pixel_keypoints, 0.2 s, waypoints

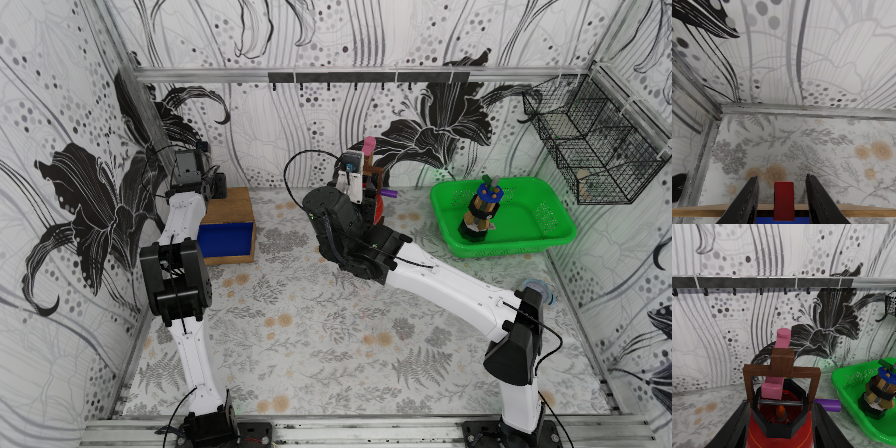R 40 -85 745, 22 -69 69, 97 18 -14, 46. L -342 -115 1049, -4 -22 98, 100 -3 3, 33. Camera 919, 0 -63 -78

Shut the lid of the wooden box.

R509498499503432499538441499 L367448499387439499373440499
